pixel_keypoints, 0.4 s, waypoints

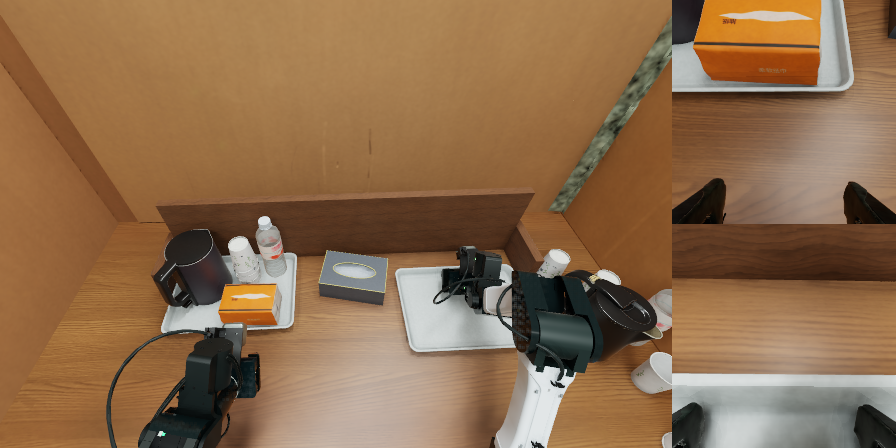R 354 148 956, -2 -12 99, 100 -4 1, 69. L -195 276 662, -1 -3 100, 100 -4 0, 54. Camera 820, -2 -69 -73

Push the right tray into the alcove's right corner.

R631577550599556542630555542 L385749500426700500387702500
